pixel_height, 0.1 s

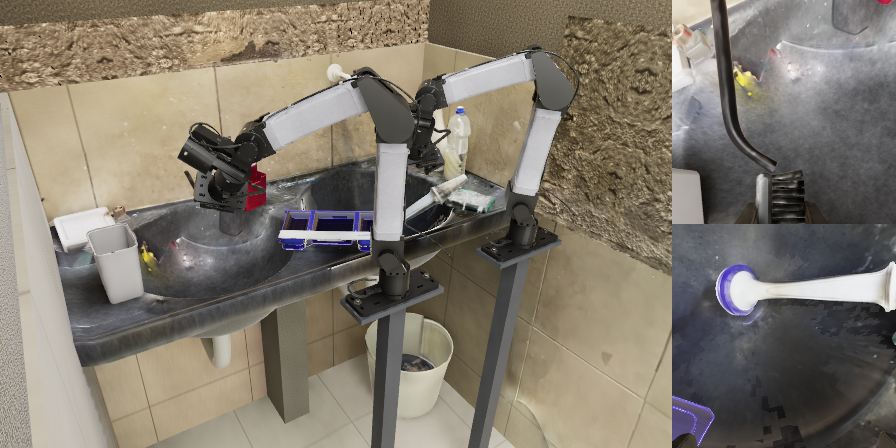R 185 523 1197, -4 87 49, 96 -10 25, 91. L -264 495 972, -43 67 60, 90 34 28, 22. Camera 663, 0 49 87, 100 0 0

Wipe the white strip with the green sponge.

R418168148492478503501 L212204168500500500478
